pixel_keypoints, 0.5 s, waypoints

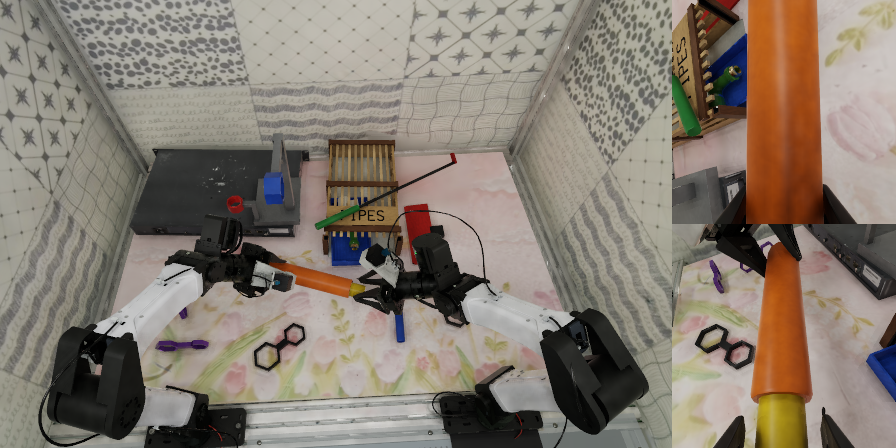R 56 141 877, -86 14 48, 27 -68 68, 48. L -130 105 911, 63 13 77, -23 97 2, 42. Camera 928, -2 -57 -82

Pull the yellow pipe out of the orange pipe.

R574592505519614509526581504 L400565500442576499444563500
